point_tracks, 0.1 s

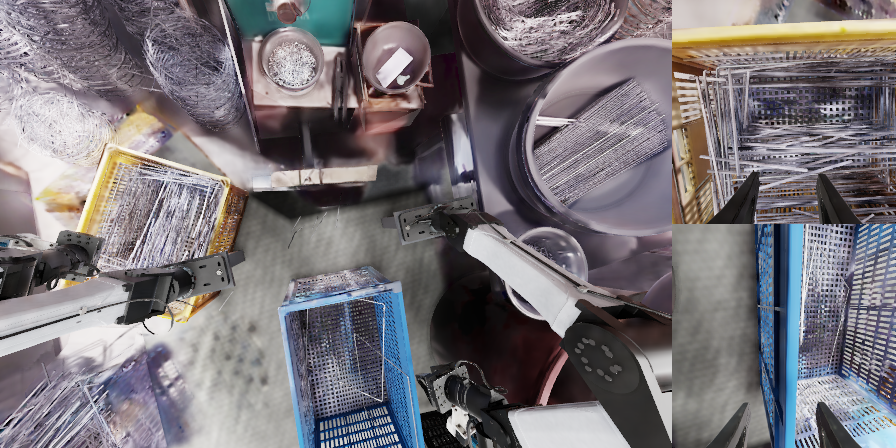R 238 395 598, -33 24 91, -92 15 -37, 49. L -598 60 571, -37 -11 92, 33 -94 2, 43. Camera 554, 10 -1 -99
0: (465.8, 395.0, 0.489)
1: (437.0, 369.7, 0.611)
2: (416.6, 380.1, 0.585)
10: (60.8, 260.6, 0.460)
11: (101.1, 236.3, 0.571)
12: (92.3, 260.2, 0.570)

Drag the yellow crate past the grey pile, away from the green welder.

0: (465.7, 394.8, 0.489)
1: (437.0, 369.5, 0.611)
2: (416.5, 380.1, 0.585)
10: (59.0, 244.1, 0.458)
11: (102.0, 224.8, 0.572)
12: (94.2, 249.3, 0.570)
